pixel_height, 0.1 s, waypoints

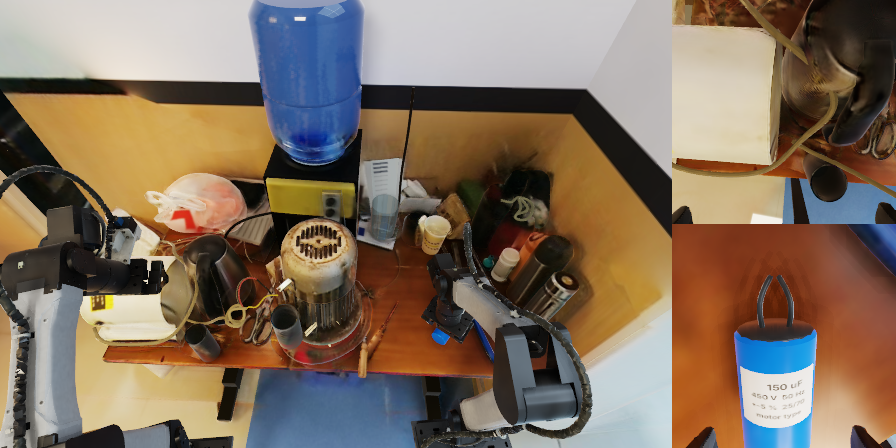R 271 830 376, 15 99 4, 75 -9 -66, 68. L -409 578 373, -4 88 48, 100 2 4, 93. Camera 879, -1 74 67, 100 1 0

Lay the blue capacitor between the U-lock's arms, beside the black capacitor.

R445328034502498501501 L141280301
